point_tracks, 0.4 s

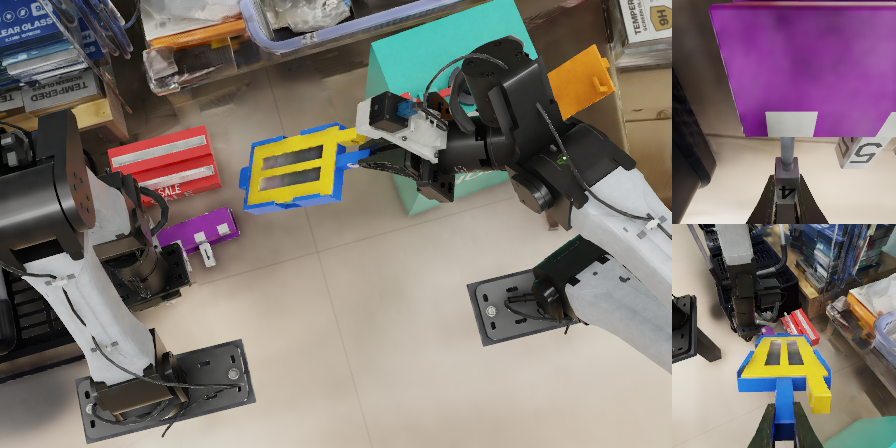R 37 -74 840, -85 5 52, 10 -96 25, 14. L -246 103 1121, 8 39 92, 94 -34 6, 14. Camera 1157, 0 -17 -99
0: (474.0, 144.6, 0.777)
1: (368.6, 170.4, 0.836)
2: (371.3, 141.1, 0.844)
10: (141.1, 266.9, 1.011)
11: (177.9, 291.0, 1.122)
12: (155.9, 299.1, 1.120)

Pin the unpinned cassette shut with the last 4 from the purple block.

0: (474.0, 144.6, 0.777)
1: (369.2, 164.3, 0.837)
2: (370.8, 147.0, 0.842)
10: (142.9, 268.8, 1.009)
11: (178.8, 295.9, 1.119)
12: (158.5, 303.4, 1.116)
